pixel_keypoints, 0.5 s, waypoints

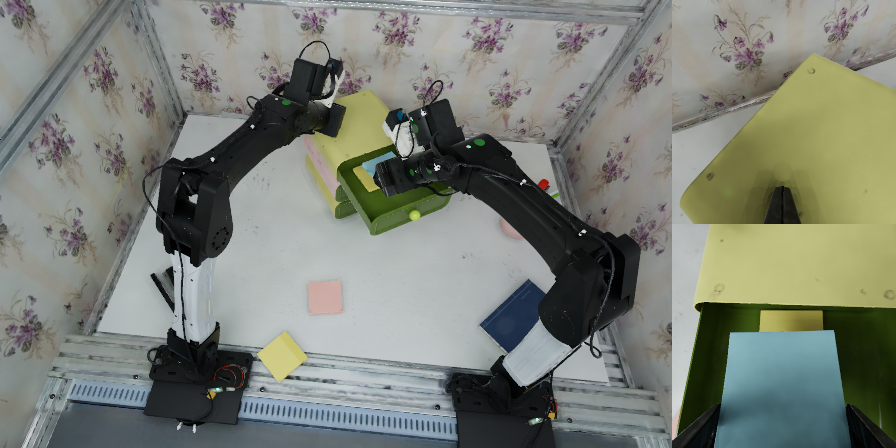R 121 -105 840, -35 -2 94, 87 -37 31, 77. L -9 -250 933, 35 -25 90, 89 39 -24, 0. Camera 875, 2 -56 -83

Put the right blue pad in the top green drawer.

R574421583537430584559418563 L476344508501349508491343510
